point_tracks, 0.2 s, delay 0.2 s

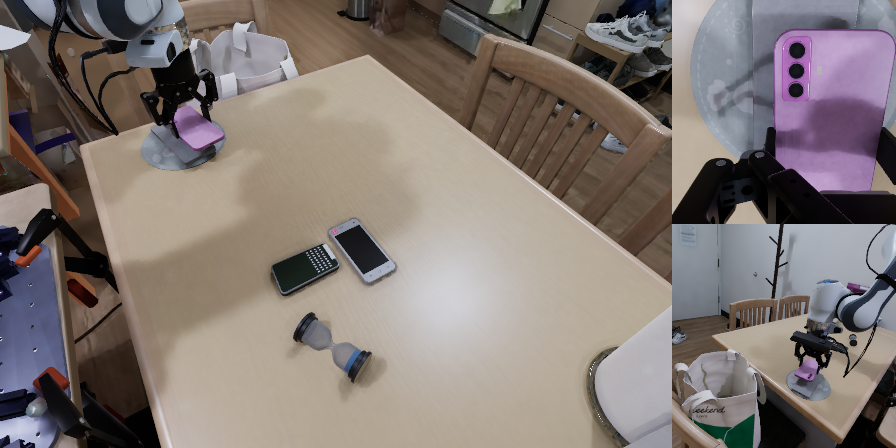R -299 -201 791, -2 64 76, 72 -52 46, 72. Camera 533, -1 -63 -78
0: (174.3, 72.3, 0.699)
1: (171.7, 136.3, 0.770)
2: (211.1, 118.3, 0.812)

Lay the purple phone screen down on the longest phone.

0: (161.7, 69.6, 0.699)
1: (170.7, 129.2, 0.782)
2: (193.3, 119.0, 0.804)
